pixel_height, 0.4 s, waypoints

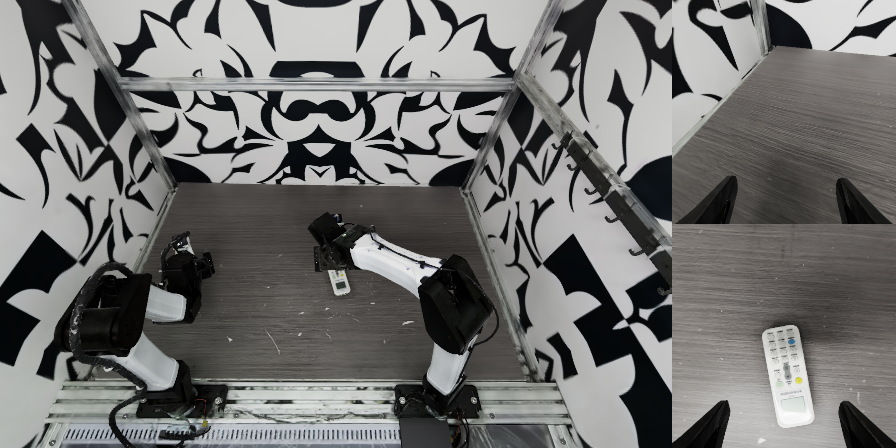R 13 760 473, -5 90 44, 100 1 9, 78. L -423 799 508, -34 39 86, 94 6 34, 75. Camera 871, 1 78 62, 100 -1 0

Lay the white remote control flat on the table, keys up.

done
